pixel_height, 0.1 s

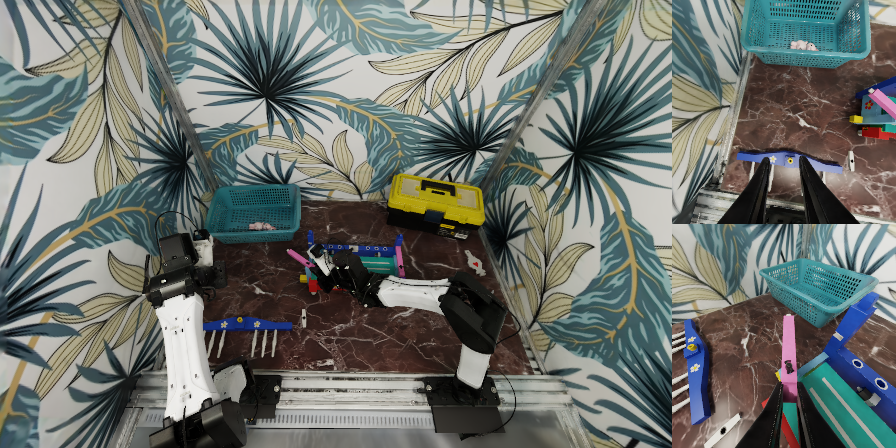R -52 757 432, -71 47 53, 59 -2 81, 16. L -314 656 355, -10 82 56, 99 0 16, 32. Camera 893, 2 78 63, 100 -2 0

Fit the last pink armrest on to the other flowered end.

R315270135498526501484 L215273237500500500501
